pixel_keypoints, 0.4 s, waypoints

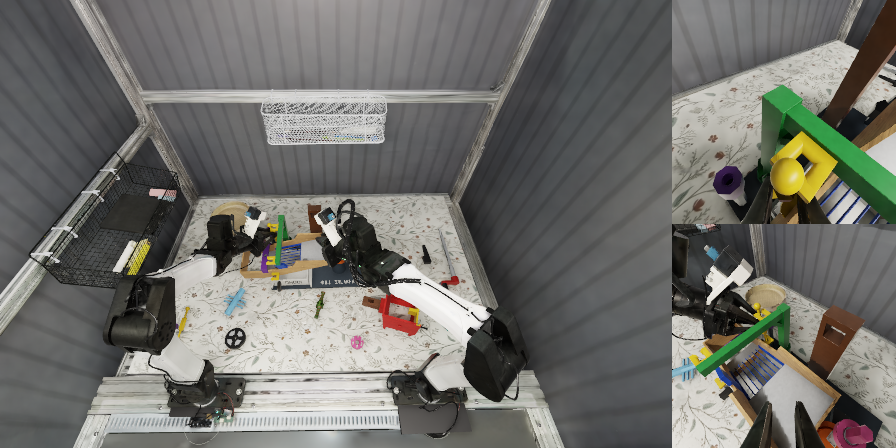R -41 41 782, -65 -23 73, 70 -55 45, 16. L -217 34 927, 66 -24 71, 72 45 -52, 15. Camera 894, -1 -63 -78

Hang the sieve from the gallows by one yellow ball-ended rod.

R514541499482526502489517497 L408526490440517507436512496
